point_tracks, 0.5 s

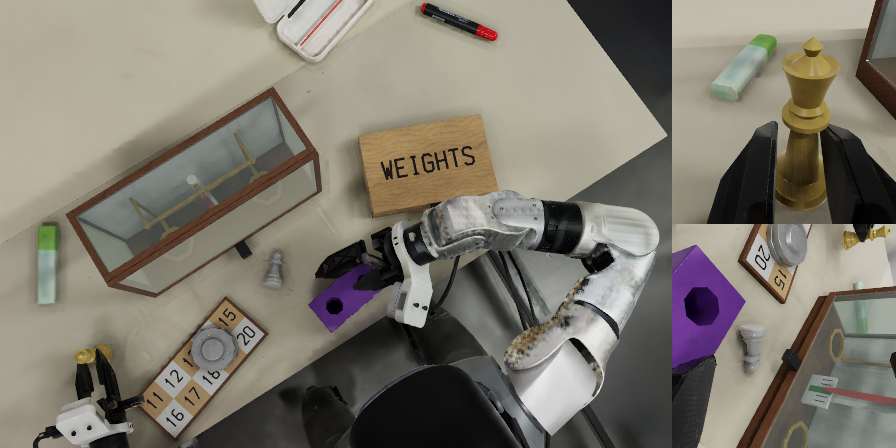R 10 67 810, -78 39 49, -60 -27 -75, 75. L -332 185 875, -32 -89 33, 94 -33 4, 17. Camera 952, 0 -18 -98
0: (424.1, 241.3, 0.751)
1: (365.1, 284.3, 0.846)
2: (320.1, 268.9, 0.775)
10: (110.5, 447.7, 0.835)
11: (105.5, 354.9, 0.875)
12: (79.3, 364.2, 0.874)

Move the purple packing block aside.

0: (426.1, 235.3, 0.767)
1: (378.5, 298.1, 0.850)
2: (327.1, 259.5, 0.807)
10: (110.3, 448.0, 0.835)
11: (103.0, 356.0, 0.875)
12: (81.5, 363.6, 0.874)
